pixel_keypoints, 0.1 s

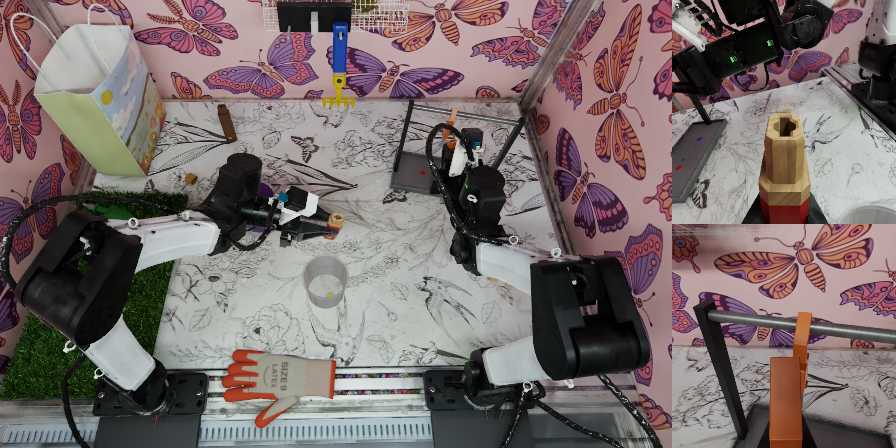R 226 -149 830, -6 -81 59, 100 -4 4, 10. L -7 3 760, 98 19 10, -15 94 -31, 20. Camera 849, 2 -48 -88

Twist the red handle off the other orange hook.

R629443502615374498625375497 L432484500495516501498489499
